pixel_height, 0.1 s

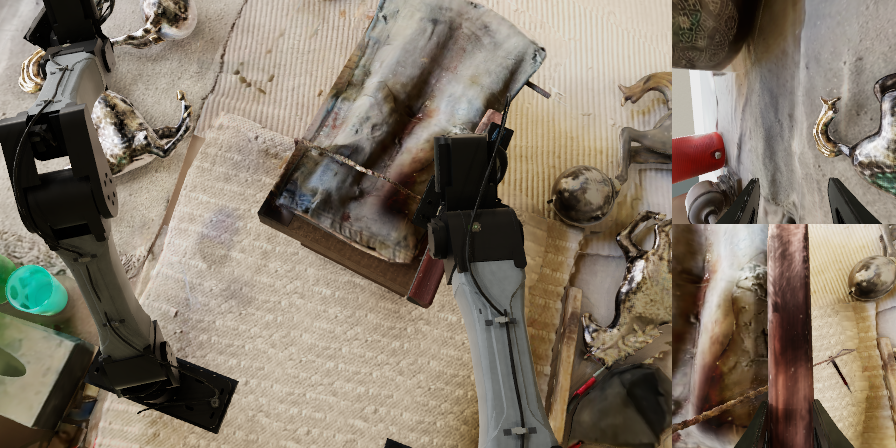R 160 910 281, 13 90 42, 91 5 -40, 31. L -449 1032 606, -59 61 52, 61 76 -21, 49. Camera 1229, 0 96 27, 100 0 0

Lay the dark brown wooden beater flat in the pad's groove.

R440168352506507498469 L051032196500500500501
